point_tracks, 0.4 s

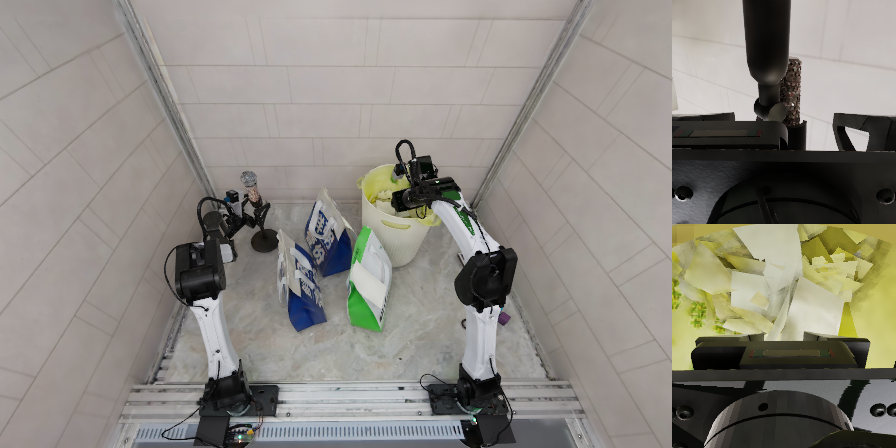R 213 -74 947, -21 6 97, -94 24 -22, 36. L -280 -82 993, 57 -69 45, -82 -42 39, 89. Camera 899, 1 -66 -76
0: (415.5, 196.8, 0.830)
1: (405.5, 200.6, 0.953)
2: (390.9, 204.3, 0.941)
10: (233.4, 224.2, 0.939)
11: (247.4, 195.3, 1.014)
12: (268.9, 207.1, 0.971)

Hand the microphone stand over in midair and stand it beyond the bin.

0: (415.2, 197.1, 0.831)
1: (405.3, 200.9, 0.954)
2: (390.7, 204.6, 0.942)
10: (233.4, 224.2, 0.939)
11: (247.8, 195.5, 1.013)
12: (268.6, 207.0, 0.972)
